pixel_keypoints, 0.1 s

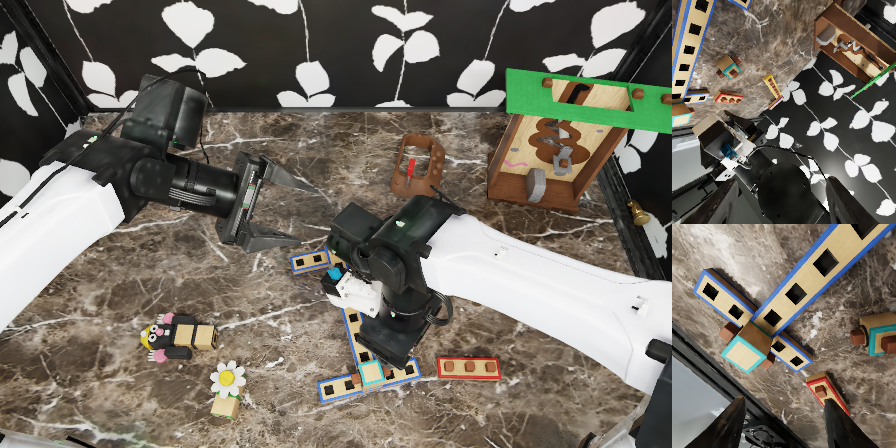R 85 167 607, 2 66 75, 59 -62 52, 57. L -48 -13 550, 86 23 45, 34 -92 -18, 64. Camera 712, -1 -53 -85

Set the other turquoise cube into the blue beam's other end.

R576588504545690500586642493 L368447500474436499451532501
